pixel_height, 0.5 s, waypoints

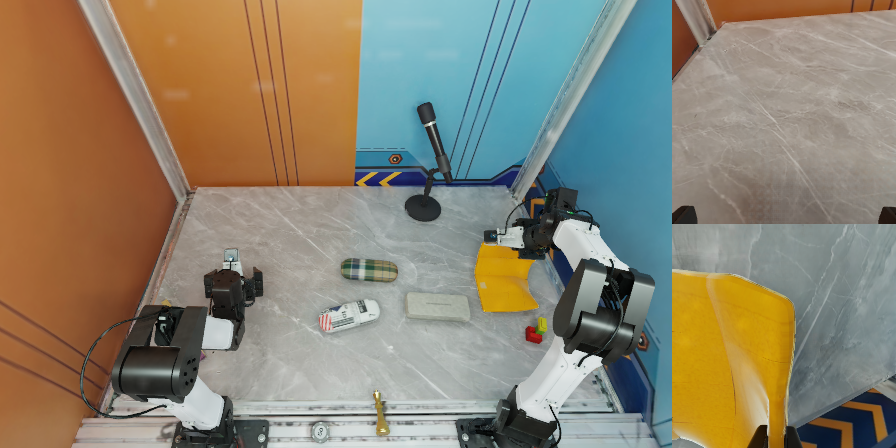R 477 764 582, -3 87 49, 6 -49 87, 8. L -274 807 521, -20 39 90, 98 14 16, 93. Camera 873, 0 76 65, 100 0 0

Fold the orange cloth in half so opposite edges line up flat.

R518240134513500499492 L236272066
